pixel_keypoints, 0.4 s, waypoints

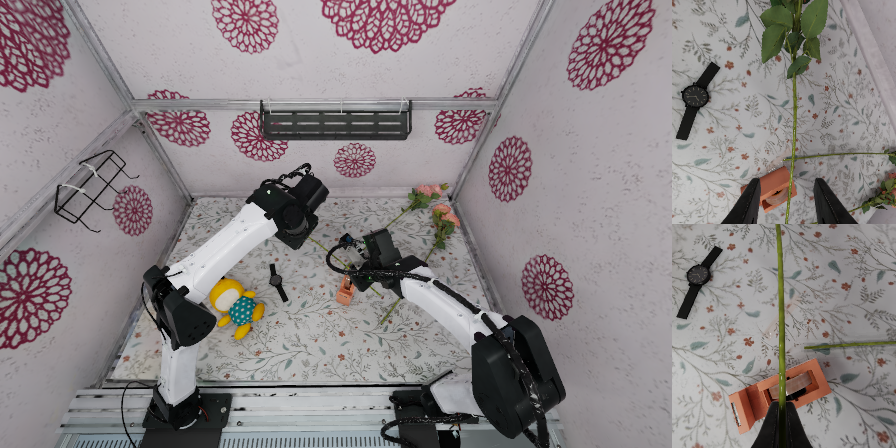R 49 139 761, -44 17 88, 71 -53 46, 4. L -99 25 728, -2 21 98, 57 -80 18, 38. Camera 797, 0 -64 -77

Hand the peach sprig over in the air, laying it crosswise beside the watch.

R533558505507562501510558497 L460498520473500518460528513
